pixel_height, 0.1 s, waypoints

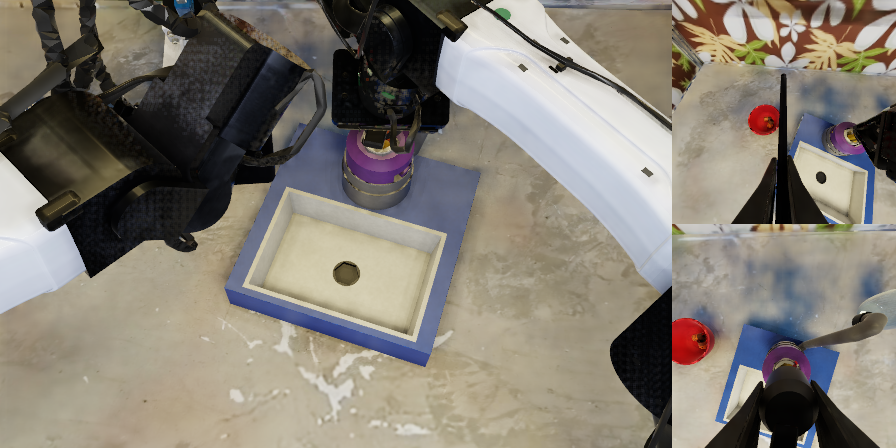R 50 518 411, 1 91 42, 100 0 -3, 46. L -103 454 350, -7 65 76, 100 1 8, 10. Camera 696, 0 88 48, 100 0 0

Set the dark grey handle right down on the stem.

R381120165500501500454 L215121241500500500490
